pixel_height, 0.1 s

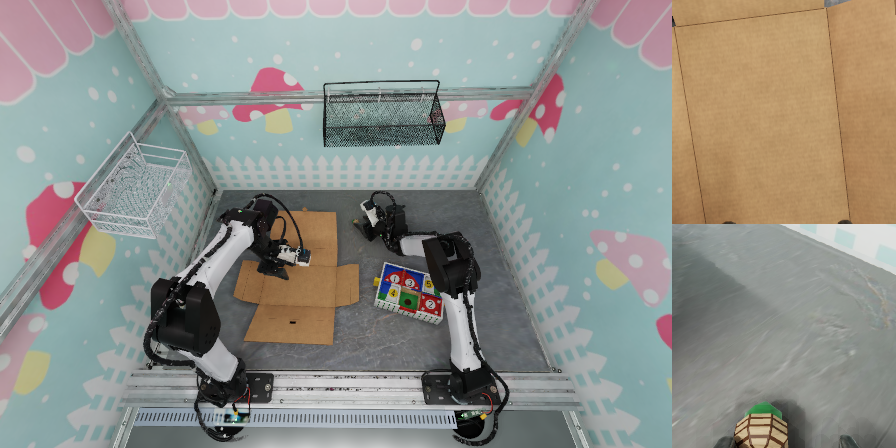R 91 856 645, -63 42 65, 72 0 70, 47. L -151 745 381, 36 93 -6, -18 1 -98, 45. Camera 881, -1 80 59, 100 1 0

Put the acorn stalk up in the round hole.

R359223017497498499501 L287270136500500500499
